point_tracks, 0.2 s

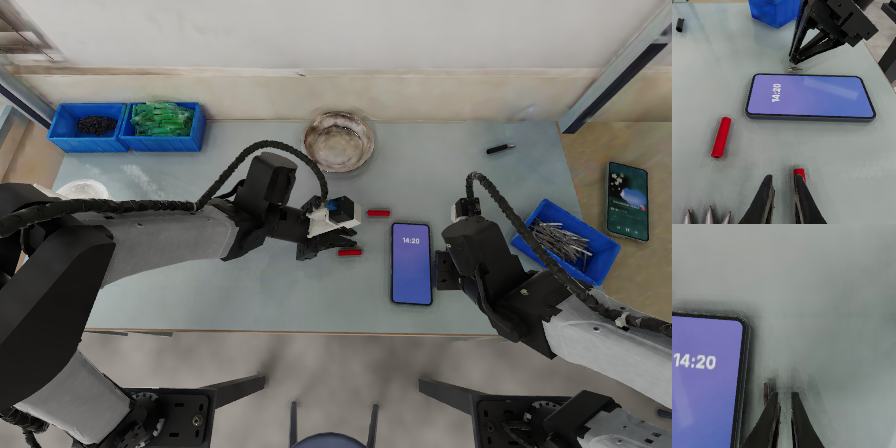R 211 57 601, 2 -19 98, 100 -3 -3, 11. L 25 25 591, 87 22 45, -3 92 -38, 17. Camera 602, -2 -38 -93
0: (477.1, 277.9, 0.483)
1: (442.2, 255.3, 0.601)
2: (459.1, 254.8, 0.600)
10: (287.6, 223.6, 0.537)
11: (349.4, 247.7, 0.584)
12: (349.7, 228.4, 0.598)

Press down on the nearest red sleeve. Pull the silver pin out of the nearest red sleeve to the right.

0: (476.3, 275.9, 0.481)
1: (440.5, 252.6, 0.599)
2: (456.5, 252.0, 0.599)
10: (287.5, 224.1, 0.539)
11: (348.8, 248.4, 0.586)
12: (349.2, 229.1, 0.601)
